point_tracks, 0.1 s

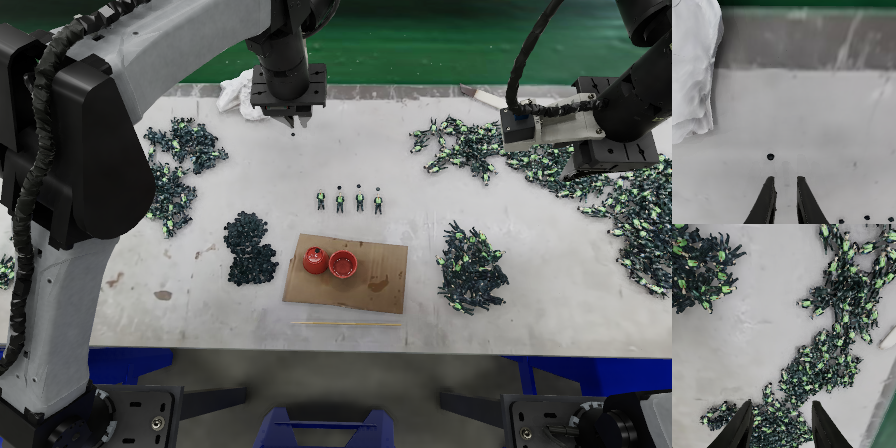R 282 -80 481, -3 31 95, 0 -95 31, 43. L -59 -160 611, 5 33 94, 100 0 -5, 17. Camera 548, -2 -36 -93
0: (642.2, 98.4, 0.367)
1: (571.3, 182.3, 0.472)
2: (562.0, 135.9, 0.491)
10: (284.4, 66.1, 0.498)
11: (309.6, 120.6, 0.610)
12: (285.9, 121.0, 0.612)

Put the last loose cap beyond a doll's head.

0: (642.5, 98.4, 0.367)
1: (571.3, 182.4, 0.471)
2: (562.0, 136.0, 0.491)
10: (278.7, 61.4, 0.500)
11: (304.6, 116.4, 0.612)
12: (280.9, 116.5, 0.614)
